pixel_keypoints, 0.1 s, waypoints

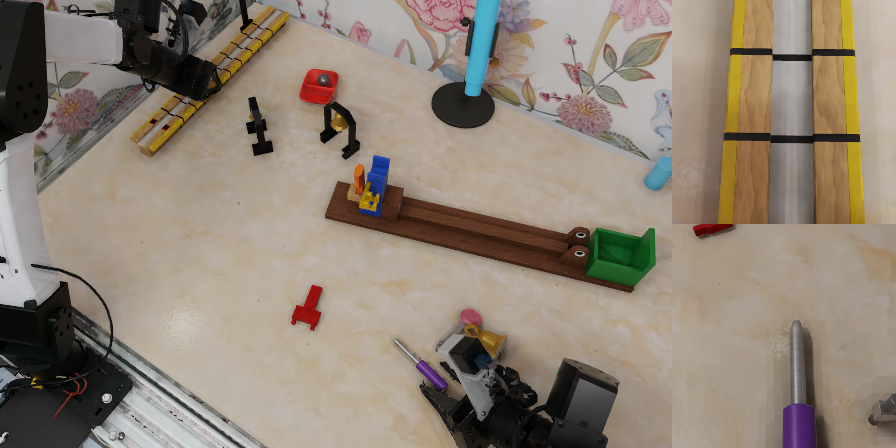R 133 202 703, -59 -25 77, 74 -56 38, 40. L -246 -261 983, 32 -4 95, 87 41 -28, 75. Camera 714, -1 -55 -83

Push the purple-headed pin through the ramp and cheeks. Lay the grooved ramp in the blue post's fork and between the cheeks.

R678808507586753510615710505 L329264512392301509349272511
